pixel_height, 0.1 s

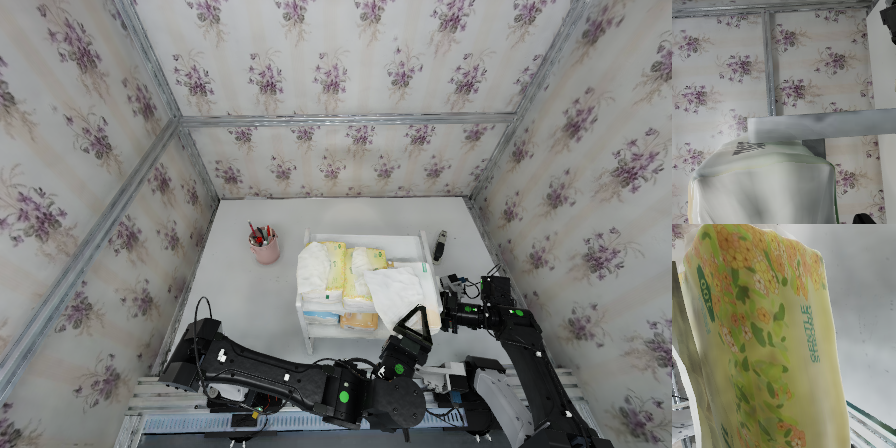R 236 705 298, -89 35 29, 31 94 -17, 46. L 162 531 203, 49 5 87, -7 100 -2, 61. Camera 876, 1 77 64, 100 -1 0

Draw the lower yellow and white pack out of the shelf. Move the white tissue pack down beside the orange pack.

R424305184501502494475 L416323353503501495489
